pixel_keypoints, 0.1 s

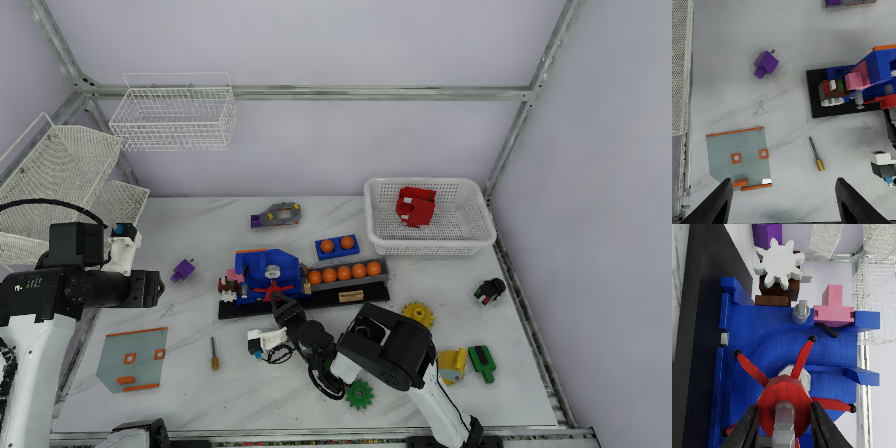R -148 188 902, -59 -57 56, -7 -66 -75, 36. L -379 125 706, -1 17 99, 100 0 1, 71. Camera 891, 1 -65 -76

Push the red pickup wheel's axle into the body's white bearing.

R466665496440612478439606507 L268597500329596500285596500
